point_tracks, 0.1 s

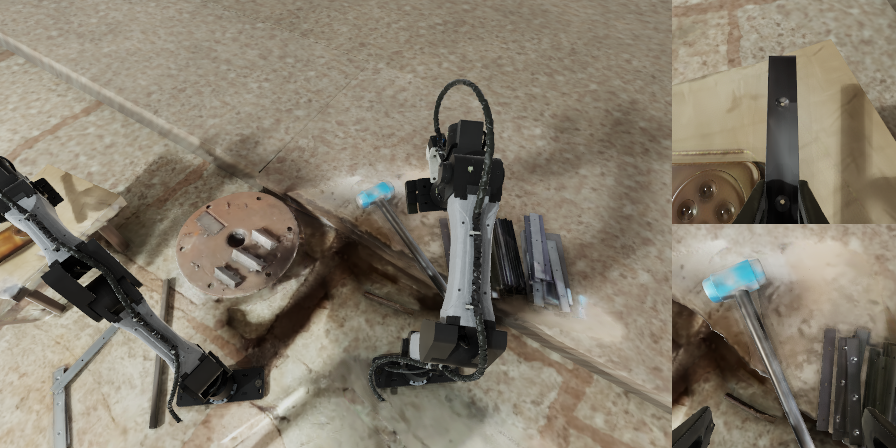R 204 -51 787, -2 8 100, 100 -8 2, 93. L -718 -55 897, -52 -6 85, 70 -60 38, 21. Camera 940, -2 -55 -84
0: (451.0, 190.2, 0.668)
1: (406.0, 201.9, 0.786)
2: (459.0, 197.5, 0.789)
10: (28.6, 201.8, 0.795)
11: (46.6, 196.3, 0.905)
12: (29.3, 206.1, 0.889)

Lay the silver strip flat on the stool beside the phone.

0: (451.0, 190.2, 0.668)
1: (406.0, 202.0, 0.786)
2: (459.0, 197.6, 0.789)
10: (35.1, 201.5, 0.805)
11: (49.3, 199.2, 0.913)
12: (41.0, 203.8, 0.905)
